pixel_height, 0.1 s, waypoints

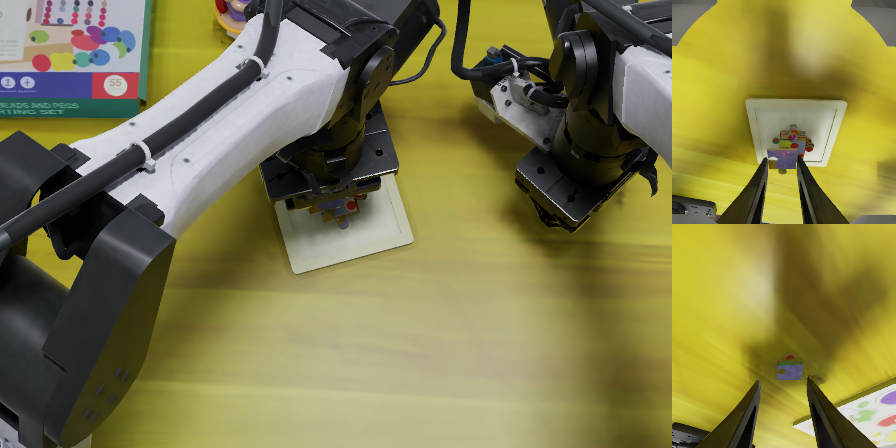R 182 822 288, 1 100 -4, 72 2 69, 45. L -23 808 288, -3 100 -3, 96 4 27, 28. Camera 853, -1 95 31, 100 2 0

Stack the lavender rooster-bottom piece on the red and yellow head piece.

R572192037503500501501 L336182052503501497494
